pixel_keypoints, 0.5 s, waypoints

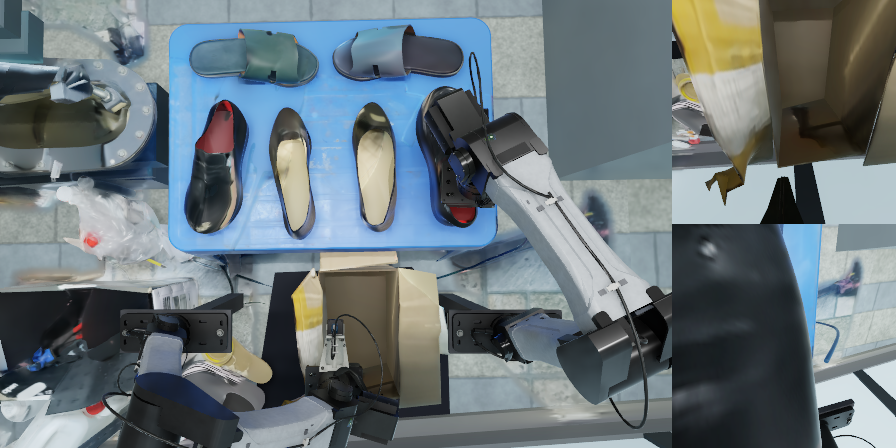R 230 -52 743, 26 12 96, 96 2 -26, 8. L -4 290 879, 0 5 100, 100 1 0, 0. Camera 858, -1 -5 -100

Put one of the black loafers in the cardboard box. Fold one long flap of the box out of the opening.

R646427474637444477650444480 L498750500503720500493720500
